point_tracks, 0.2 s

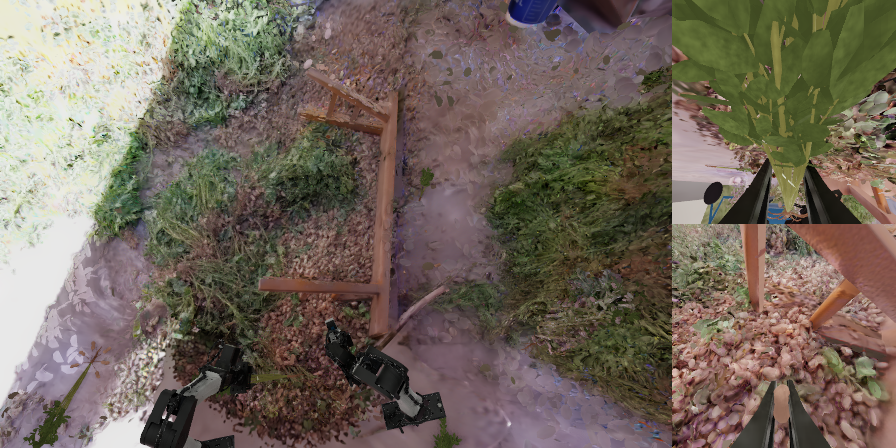R -17 413 1382, -34 -42 84, 90 -39 17, 12. L -307 578 1323, 42 41 81, -3 -88 47, 31. Camera 1520, 0 -45 -89
0: (342.6, 352.4, 1.281)
1: (328.0, 331.9, 1.379)
2: (335.4, 328.3, 1.385)
10: (232.6, 377.1, 1.226)
11: (254.1, 371.7, 1.335)
12: (253.1, 386.6, 1.311)

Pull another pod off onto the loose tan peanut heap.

0: (343.4, 340.2, 1.309)
1: (326.5, 319.2, 1.395)
2: (333.2, 315.5, 1.401)
10: (233.3, 377.2, 1.225)
11: (254.4, 376.4, 1.327)
12: (254.0, 382.3, 1.318)
